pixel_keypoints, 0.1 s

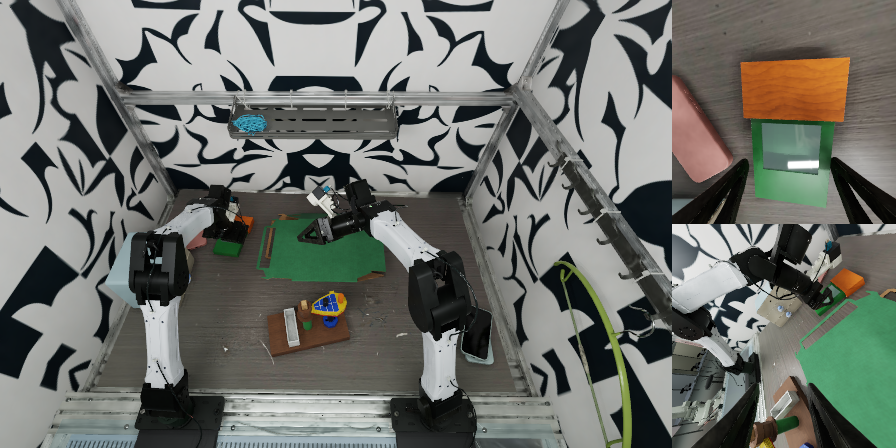R -81 34 850, -92 29 27, 26 -6 96, 49. L -363 43 1079, -9 34 94, 98 19 3, 89. Camera 914, 1 -62 -78

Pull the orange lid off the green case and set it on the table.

R511500500466521505474517496 L382503516411524509379517519
